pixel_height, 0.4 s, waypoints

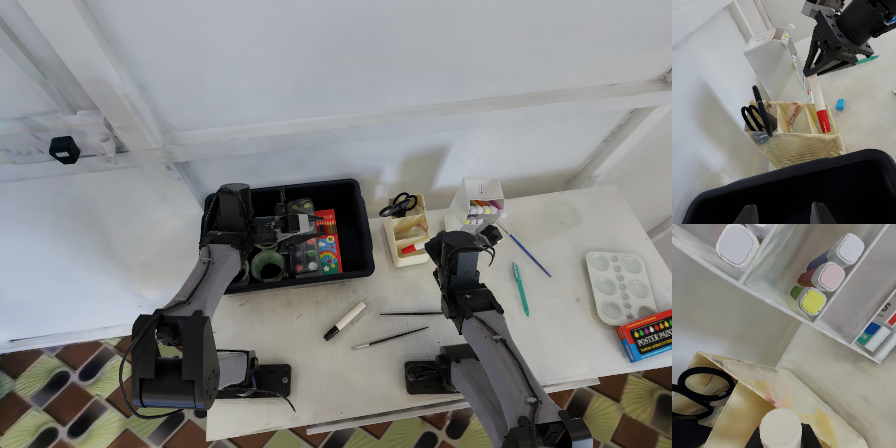R 243 761 385, 14 53 84, 58 64 -50, 17. L -49 686 375, 96 21 19, 10 39 -92, 29. Camera 900, -1 87 49, 100 2 0

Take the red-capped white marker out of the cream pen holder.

R447232173497496500483 L319227214500500501500
